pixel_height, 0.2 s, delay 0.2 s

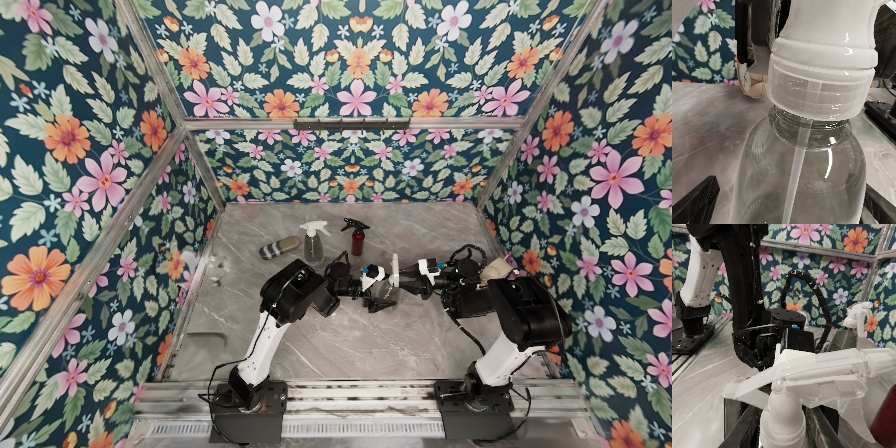R 178 723 388, -100 -1 6, 6 -10 99, 30. L 172 811 394, 100 6 -3, -2 -8 -100, 90. Camera 903, 0 77 64, 100 0 0

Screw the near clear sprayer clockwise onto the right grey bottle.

R396282166488500499490 L392291107507534494491
